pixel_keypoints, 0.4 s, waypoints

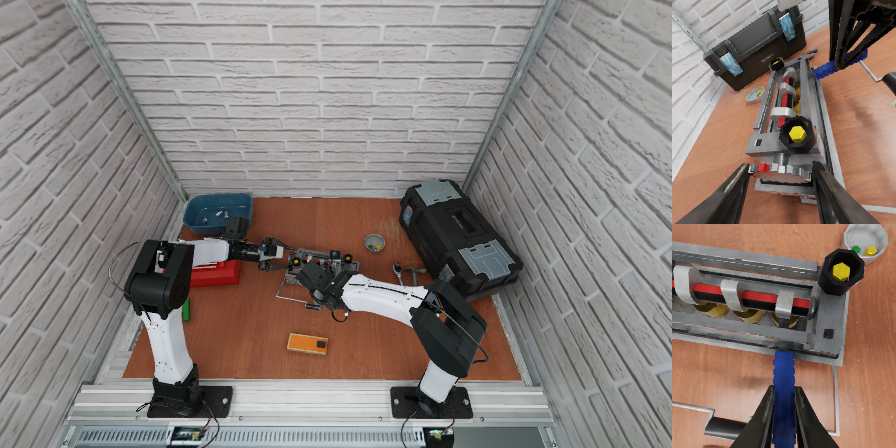R -6 196 874, 2 12 99, 100 3 -2, 19. L -149 108 940, 93 17 33, -10 97 -23, 52. Camera 886, 1 -64 -77

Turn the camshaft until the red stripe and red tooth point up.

R498598509496593507503593508 L415541500451564503454534501
